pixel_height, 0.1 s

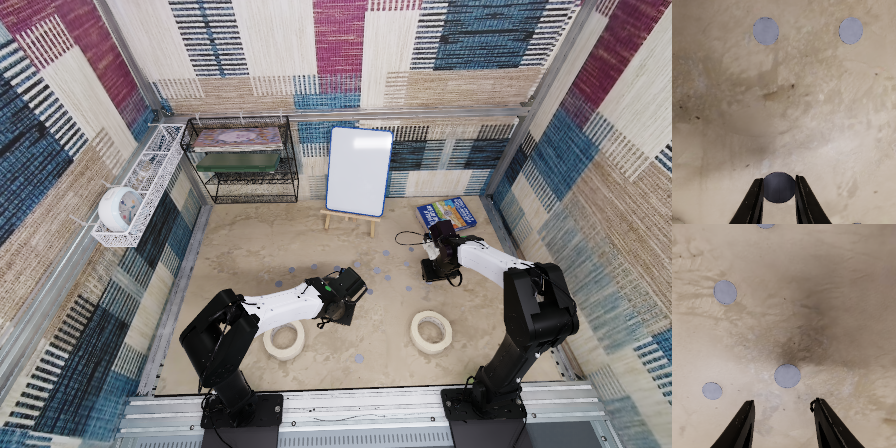R 289 860 481, -5 97 23, 99 1 17, 39. L -7 856 357, 13 95 27, 95 -5 -30, 24. Camera 908, -1 78 63, 100 2 0

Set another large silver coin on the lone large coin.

R432270055506499500501 L355330070504490488490
